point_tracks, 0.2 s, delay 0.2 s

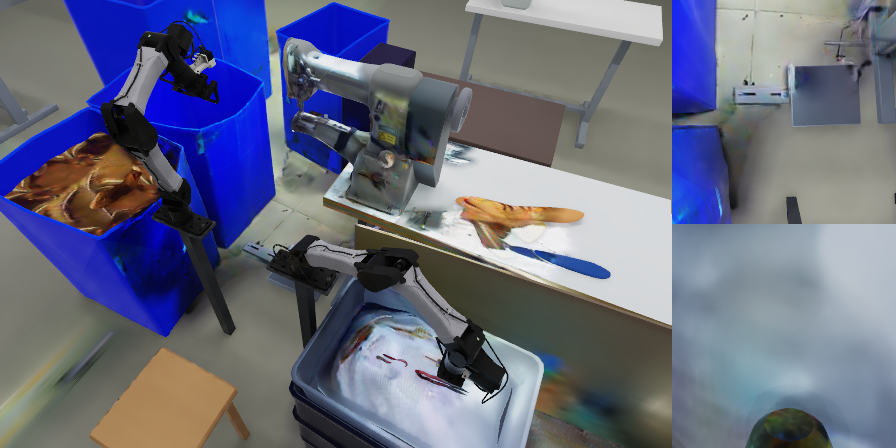R 316 393 1117, 15 47 87, -44 82 -36, 28. L -422 -411 1322, 24 28 93, 88 34 -33, 92. Camera 1021, 0 -66 -75
0: (456.9, 360.9, 1.013)
1: (455.3, 360.6, 1.126)
2: (449.4, 377.3, 1.109)
10: (182.8, 73.1, 1.211)
11: (218.4, 100.4, 1.304)
12: (191.3, 92.1, 1.341)

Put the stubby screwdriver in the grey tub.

0: (455.9, 362.5, 1.012)
1: (454.0, 362.4, 1.124)
2: (448.6, 376.9, 1.110)
